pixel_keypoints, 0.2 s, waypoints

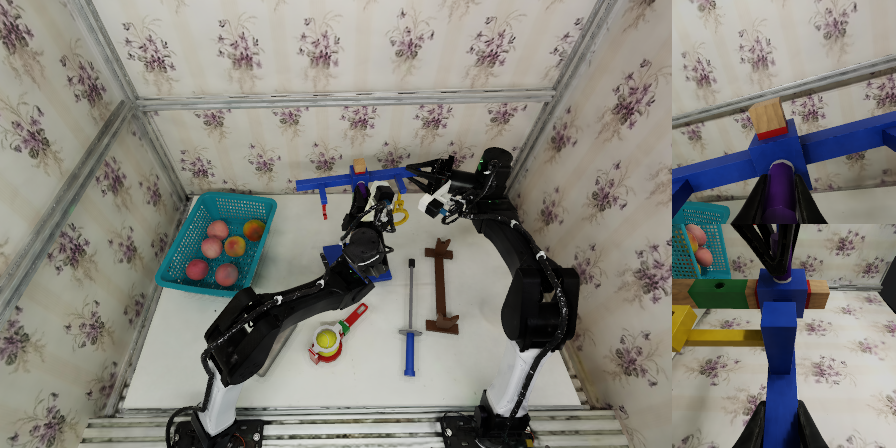R 181 -126 832, -94 -26 22, -1 -62 -79, 20. L 60 -74 796, -11 -88 46, 96 3 29, 19. Camera 923, -1 -63 -78

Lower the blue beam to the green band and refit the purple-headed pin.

R624440498574428494576415505 L538542464532470466522470471
